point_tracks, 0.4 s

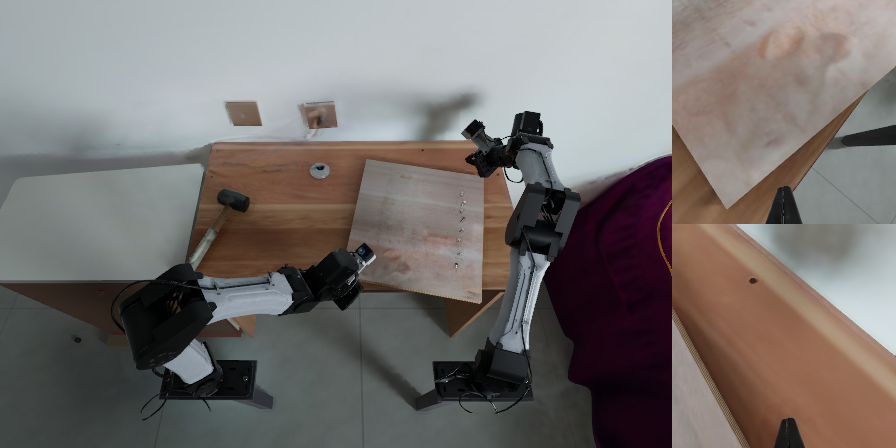R 392 -188 1087, -41 -8 91, 72 -64 27, 0. L 45 139 905, 50 3 86, 64 66 -40, 0. Camera 905, -2 -49 -87
0: (502.9, 156.2, 0.977)
1: (467.4, 161.9, 1.084)
2: (471.7, 157.9, 1.089)
10: (329.1, 286.5, 0.802)
11: (357.2, 283.9, 0.901)
12: (351.8, 278.0, 0.909)

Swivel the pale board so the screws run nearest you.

0: (502.5, 157.7, 0.983)
1: (467.2, 164.1, 1.090)
2: (471.4, 160.1, 1.095)
10: (329.4, 287.8, 0.808)
11: (357.2, 285.4, 0.908)
12: (351.9, 279.5, 0.916)
